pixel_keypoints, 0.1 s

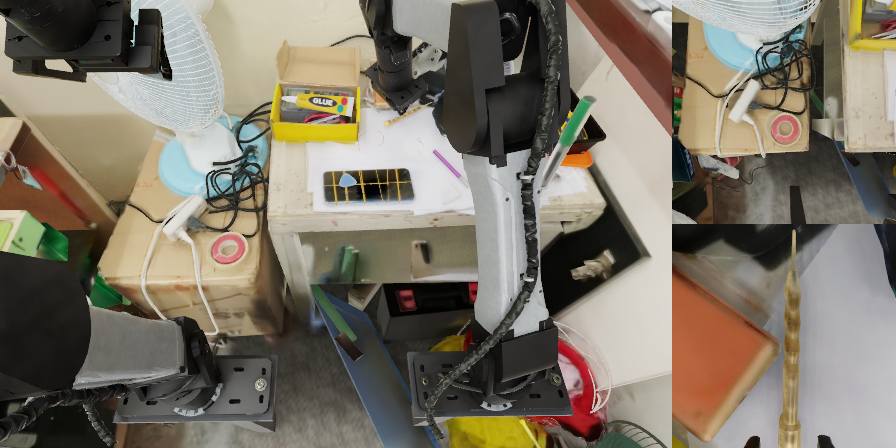R 121 -234 734, 19 24 95, 58 75 -31, 27. L -237 -168 411, -1 9 100, 100 -1 1, 93. Camera 550, -1 -53 -85

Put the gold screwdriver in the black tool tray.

R559266507558312504571333507 L201159500
